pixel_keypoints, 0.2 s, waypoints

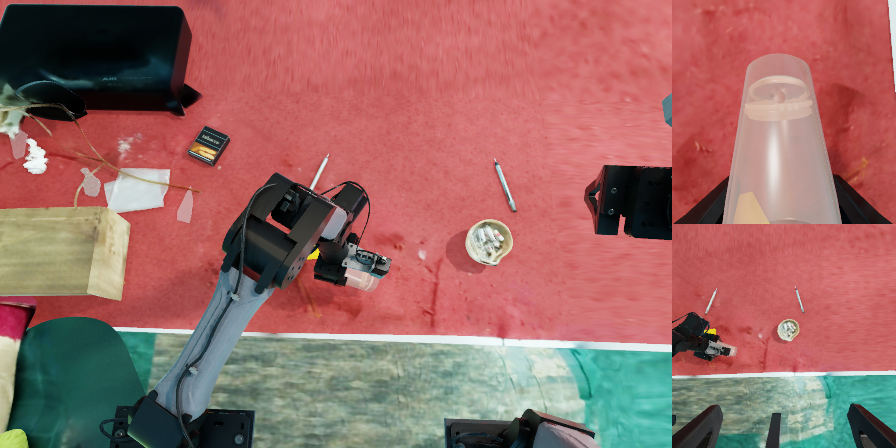R 326 -31 531, 3 -17 98, 100 6 -2, 92. L 13 100 1072, 17 48 86, -29 86 -42, 64. Camera 1105, 0 -35 -94

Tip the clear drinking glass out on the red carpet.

R870482500 L500523507516577507524540494
